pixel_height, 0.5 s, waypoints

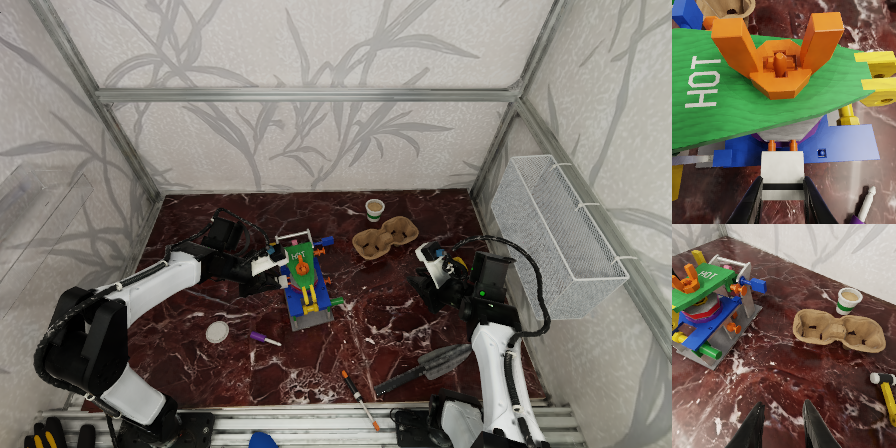R 185 691 405, -55 50 66, 77 -1 64, 30. L -158 771 438, 66 74 15, 23 0 -97, 29. Camera 892, 0 78 63, 100 0 0

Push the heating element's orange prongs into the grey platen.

R416276200500500500501 L287276142508508490471
